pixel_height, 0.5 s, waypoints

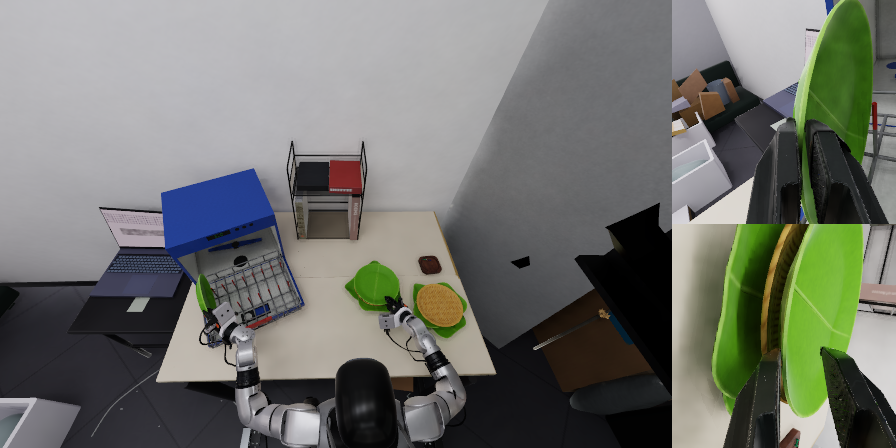R 209 966 441, -40 51 76, -20 -86 47, 23. L -416 846 347, -85 4 53, 52 26 81, 5. Camera 1051, 1 76 65, 100 -1 0

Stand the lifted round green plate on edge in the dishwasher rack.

R386301083500499500501 L208313192499501498522
